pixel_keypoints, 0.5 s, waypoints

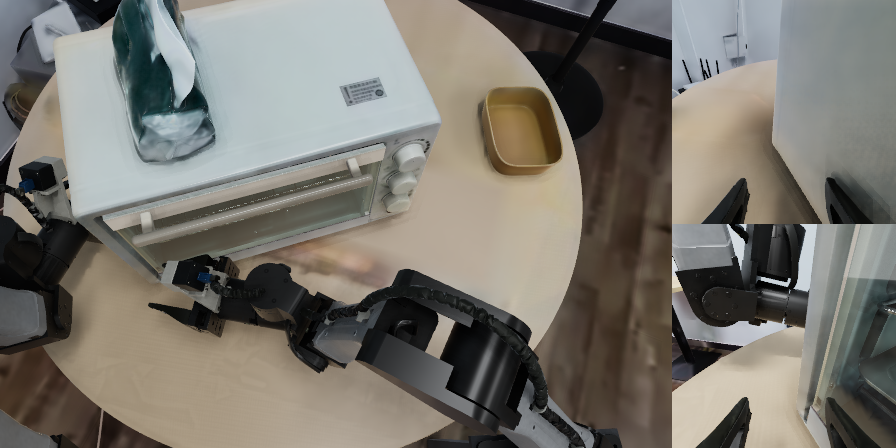R -239 88 660, -98 -16 13, 20 -91 37, 54. L -365 -64 731, 22 -80 56, 97 16 -16, 55. Camera 730, 2 -40 -92

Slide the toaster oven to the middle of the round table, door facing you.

R412604509322612512344535513 L229540509299458509256444516
